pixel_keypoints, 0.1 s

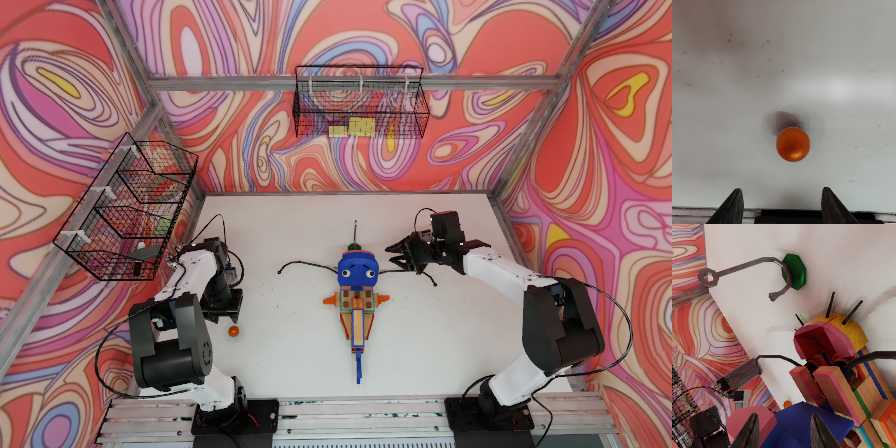R 157 87 898, -73 11 67, 39 88 28, 33. L -294 255 841, -3 77 64, 100 1 4, 49. Camera 891, 0 -63 -78

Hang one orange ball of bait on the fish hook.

R594542500553535501558555499 L384604514409645511380647514
